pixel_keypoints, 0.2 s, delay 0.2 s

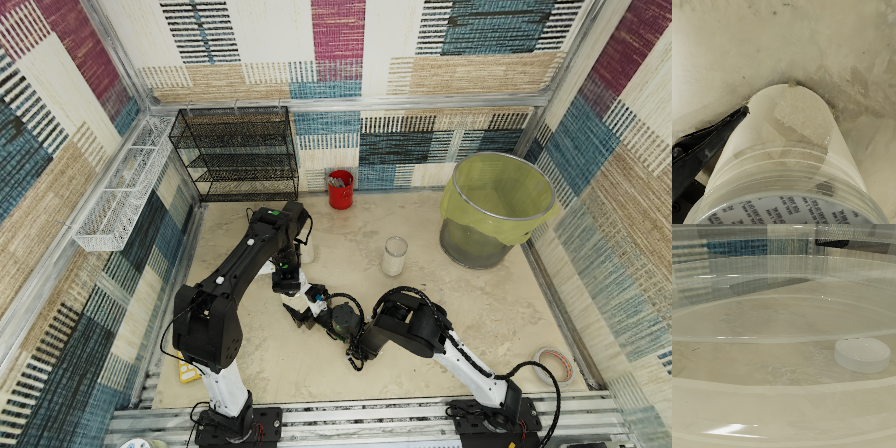R -114 207 933, -80 -46 39, 60 -63 49, 82. L -121 147 861, 2 62 79, -8 -78 62, 84. Camera 905, -2 -62 -78

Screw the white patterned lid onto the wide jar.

R493642500454618511468595490 L449548505456568491456600520
